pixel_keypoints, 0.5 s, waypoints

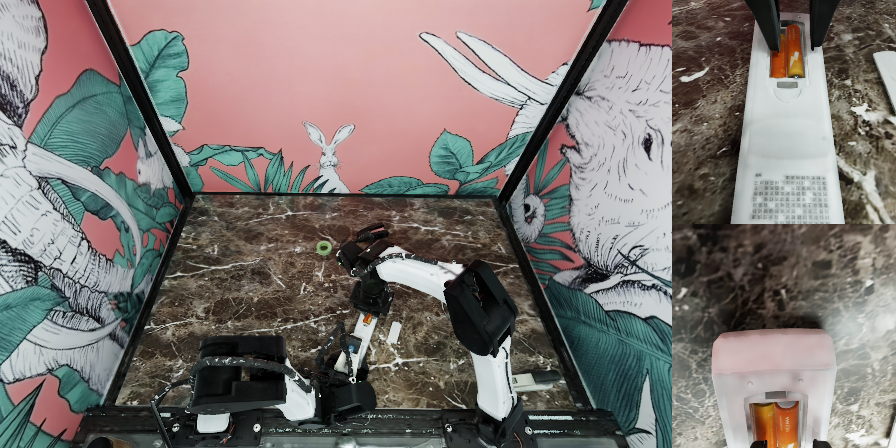R 93 242 904, 3 69 72, 91 27 -30, 17. L 46 338 857, 34 -29 90, 92 29 -25, 48. Camera 889, 1 -64 -77

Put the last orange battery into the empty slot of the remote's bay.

R537597449530627460537631466 L502748499528703501508691497
